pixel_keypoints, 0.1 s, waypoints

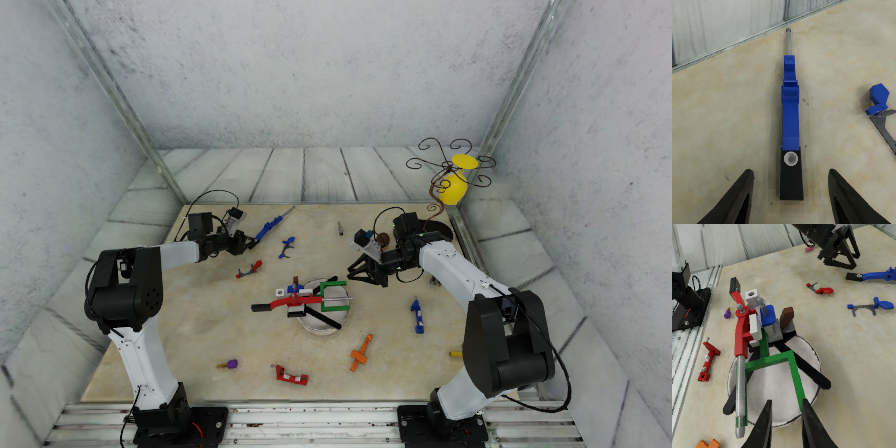R 43 129 703, -87 31 37, 13 -59 80, 21. L -317 45 934, 44 -11 89, 85 38 -37, 50. Camera 792, 0 -66 -75

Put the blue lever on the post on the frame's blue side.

R559555500515579505517566496 L387526516423523511407508514
